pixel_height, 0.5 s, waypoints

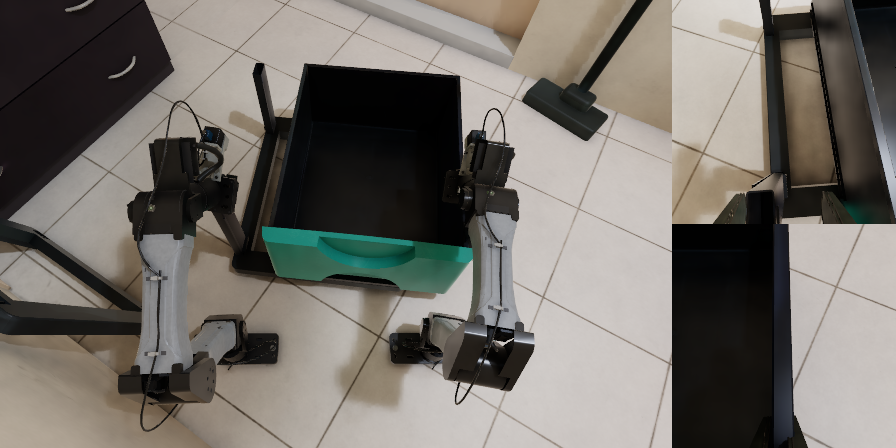R 274 759 496, 7 75 66, 99 0 -11, 10. L -221 681 438, 12 74 66, 98 1 -19, 45. Camera 994, 0 89 46, 100 0 0

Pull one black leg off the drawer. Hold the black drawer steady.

R460182235500500500490 L282151287499492498505
